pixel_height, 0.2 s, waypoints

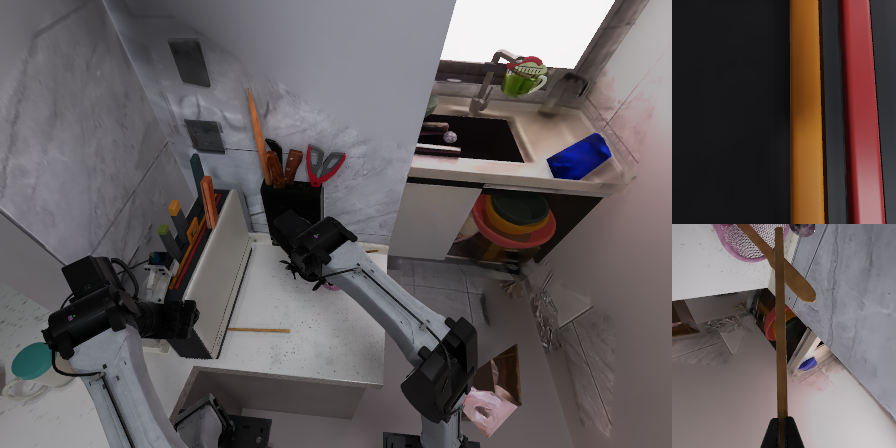R 59 591 388, 46 68 57, -19 -55 81, 5. L -303 618 255, 4 89 45, 100 -1 -6, 80. Camera 851, 2 78 62, 100 -3 0

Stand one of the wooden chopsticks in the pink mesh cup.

R345257230497501493495 L173301257514503503458
